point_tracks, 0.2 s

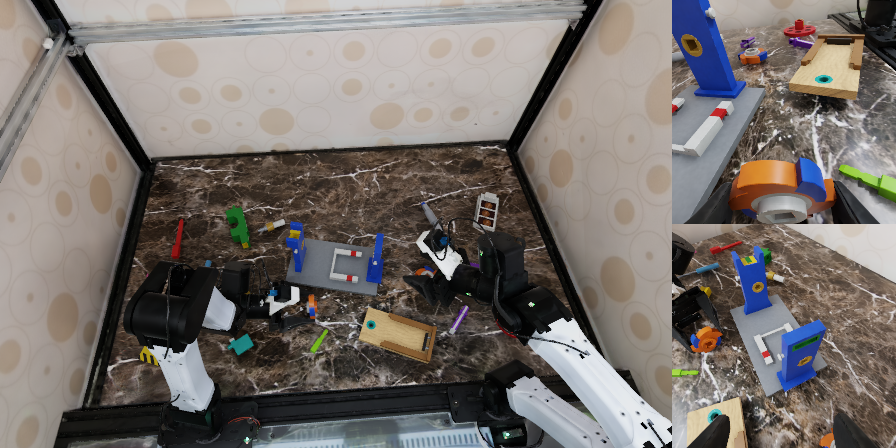R 168 88 809, -68 -15 72, 60 -67 43, 63. L -66 196 934, 96 6 26, 7 88 -46, 61. Camera 927, 0 -54 -84
0: (472.1, 282.1, 0.723)
1: (407.1, 282.0, 0.791)
2: (427.9, 252.6, 0.827)
10: (256.7, 306.7, 0.903)
11: (308.8, 324.1, 0.915)
12: (307.6, 290.5, 0.952)

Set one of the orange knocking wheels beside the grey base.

10: (257.0, 306.7, 0.907)
11: (308.5, 315.4, 0.929)
12: (307.9, 298.7, 0.948)
